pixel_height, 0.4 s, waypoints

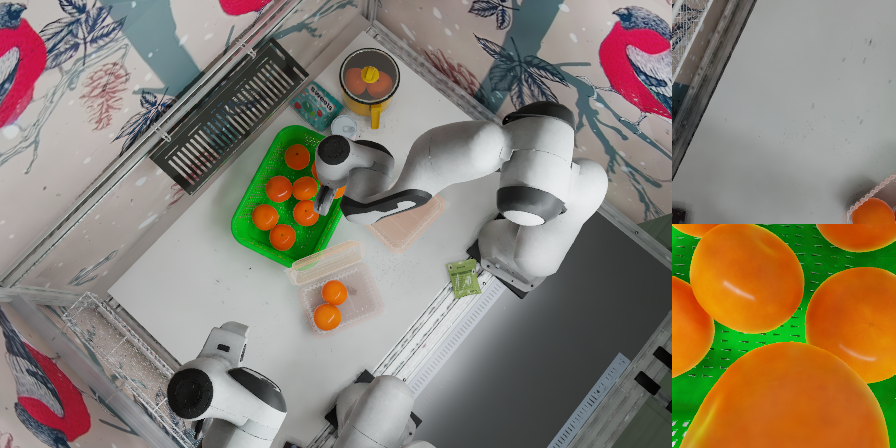R 5 1373 370, 1 100 1, 39 -1 92, 60. L -203 1071 -94, 0 100 1, 29 -1 96, 0. Camera 1523, 1 98 19, 100 -1 0

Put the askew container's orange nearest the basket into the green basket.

R331186095499499501496 L228374452500500500500
